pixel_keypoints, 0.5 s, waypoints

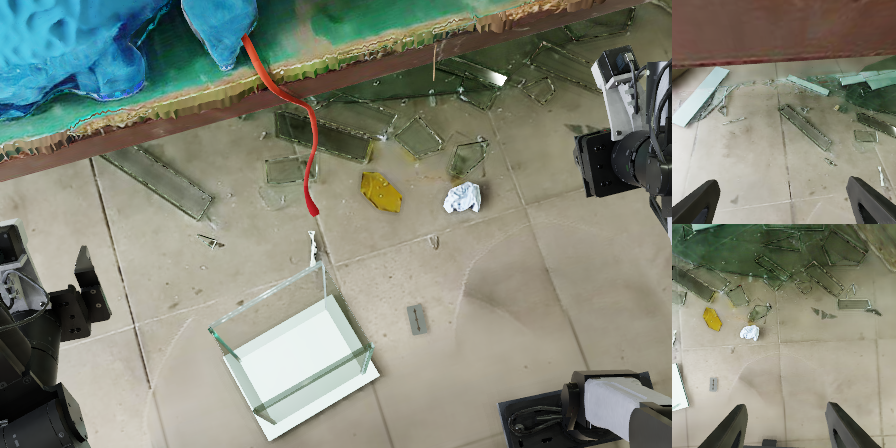R 304 -84 1039, -10 -17 98, 97 -24 6, 58. L -316 44 983, -15 -64 75, 98 -19 4, 92. Camera 1321, 0 -25 -97

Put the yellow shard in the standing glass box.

R654464651606475637654431635
